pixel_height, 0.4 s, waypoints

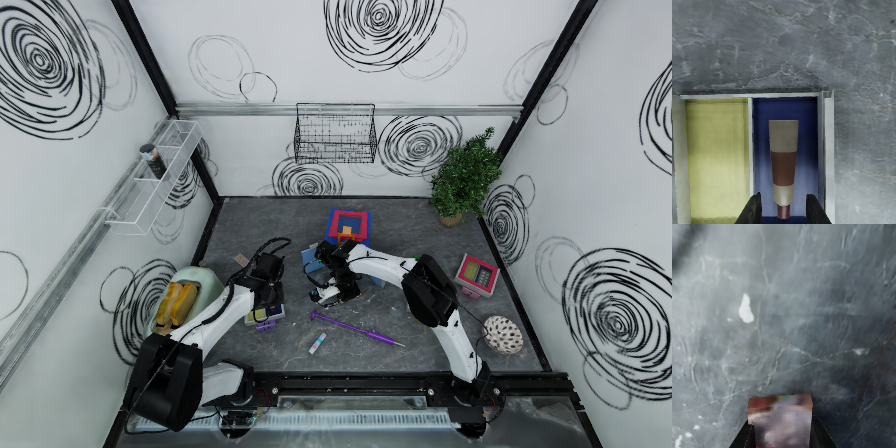R 32 873 405, 1 100 -1, -36 1 93, 32. L -209 825 380, -9 94 32, 97 1 26, 25. Camera 888, 0 77 64, 100 -1 0

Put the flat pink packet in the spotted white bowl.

R359280152502547499496 L269296063500500500499
